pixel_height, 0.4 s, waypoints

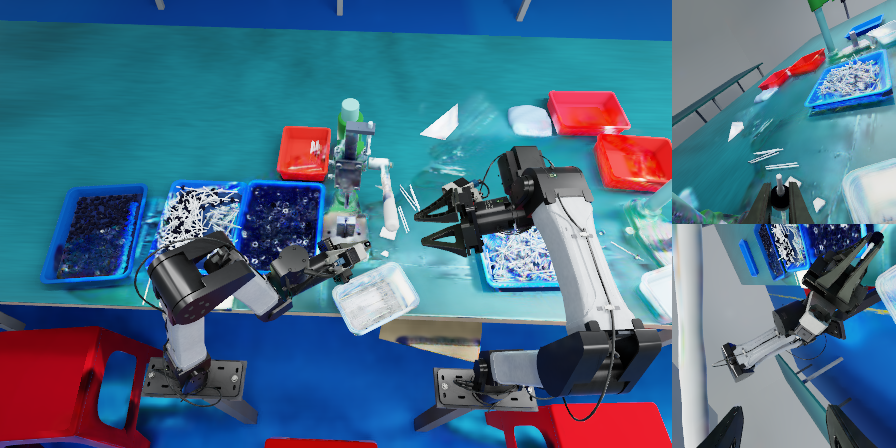R 163 613 365, -92 38 0, 36 87 -34, 56. L 73 791 428, 86 3 50, 44 45 -78, 13. Camera 904, 1 85 52, 100 -1 0

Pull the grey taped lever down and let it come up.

R417209368484512513501 L345235100453435480497
